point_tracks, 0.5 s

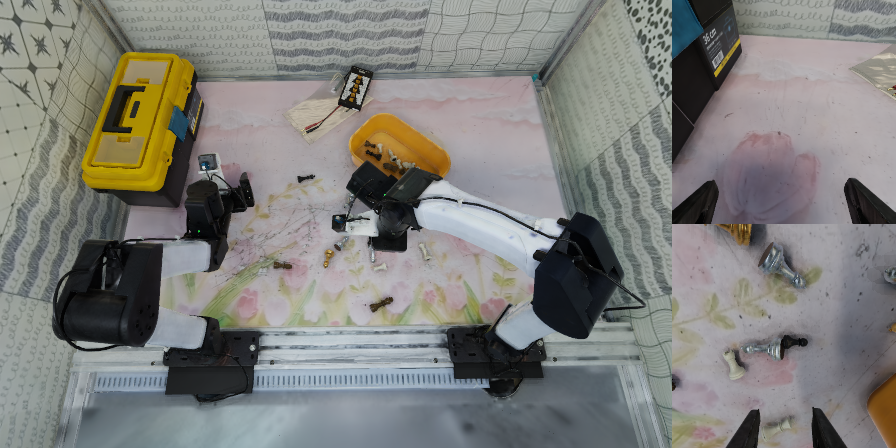R 105 27 792, -2 29 96, 7 -96 29, 33. L -262 -105 862, -8 -67 74, 100 -10 2, 84. Camera 838, -2 -36 -93
0: (393.6, 219.8, 0.677)
1: (383.6, 248.0, 0.785)
2: (384.4, 224.5, 0.800)
10: (217.8, 212.4, 0.774)
11: (247.8, 177.7, 0.863)
12: (204.1, 181.8, 0.861)

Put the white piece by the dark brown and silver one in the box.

0: (393.8, 240.7, 0.682)
1: (387.0, 270.0, 0.784)
2: (386.5, 246.4, 0.803)
10: (217.8, 212.4, 0.774)
11: (247.8, 177.6, 0.863)
12: (204.0, 181.7, 0.861)
